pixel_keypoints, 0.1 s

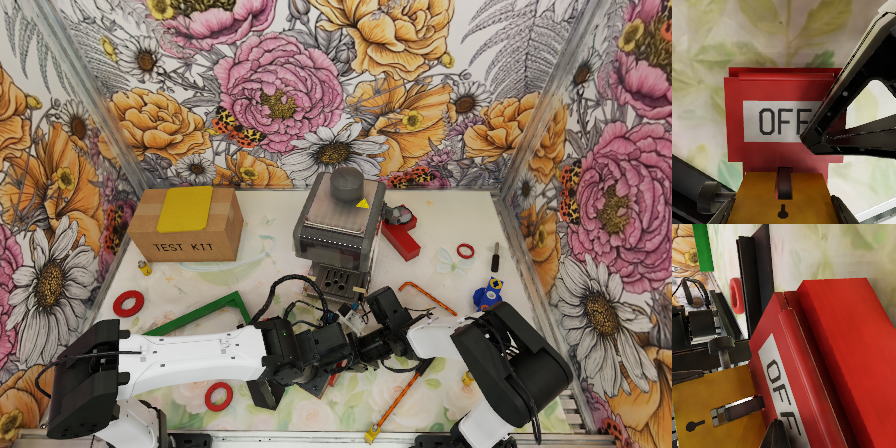R -9 309 816, -84 48 24, 48 45 75, 0. L -50 303 777, 13 43 89, 87 38 -31, 52. Camera 883, -1 -64 -77

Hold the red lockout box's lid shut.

R544678500494711500498713500 L465711502484723510471712494
